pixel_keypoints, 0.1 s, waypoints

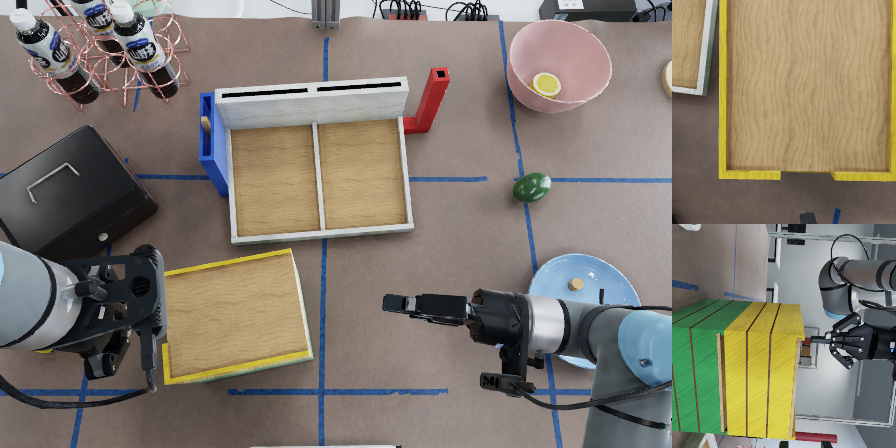R 80 111 601, -99 -13 4, 0 -29 -96, 25. L -258 127 541, -1 32 95, 20 93 -32, 1. Camera 786, 2 -33 -95

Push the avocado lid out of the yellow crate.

R640646495551629498556623491 L243632500296661501295641499
